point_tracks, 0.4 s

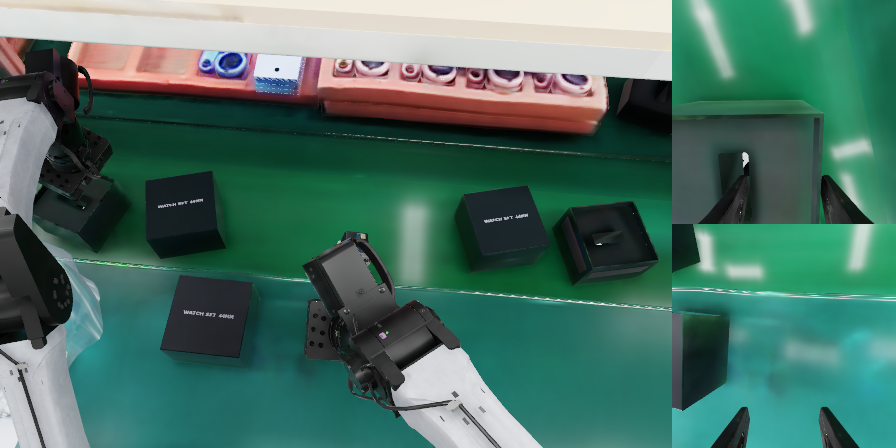R -2 134 671, -24 12 96, 97 11 23, 51. L -412 -70 838, -24 34 91, 40 -82 41, 53. Camera 769, 0 -46 -89
0: (360.5, 334.0, 0.555)
1: (307.6, 324.7, 0.663)
2: (360.3, 328.2, 0.679)
10: (66.0, 146.5, 0.729)
11: (97.0, 164.1, 0.853)
12: (70.3, 199.3, 0.823)

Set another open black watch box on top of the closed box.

0: (360.3, 333.9, 0.555)
1: (307.1, 324.4, 0.663)
2: (360.5, 328.0, 0.679)
10: (69.7, 150.2, 0.743)
11: (96.4, 171.3, 0.864)
12: (74.7, 199.7, 0.838)
